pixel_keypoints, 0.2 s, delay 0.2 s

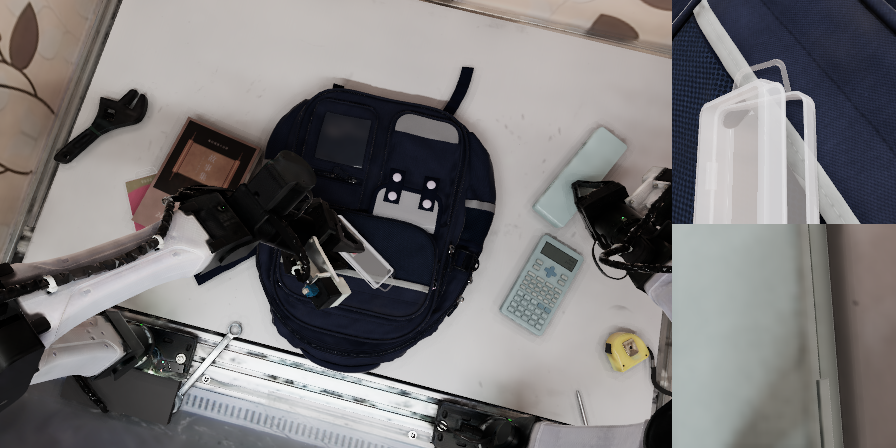R 430 -51 745, -2 -50 86, 59 69 42, 37. L 18 47 659, 75 34 57, -63 65 43, 35. Camera 749, 0 -17 -99

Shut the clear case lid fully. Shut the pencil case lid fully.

R787511501740441503751474500 L449508504501560503521532510
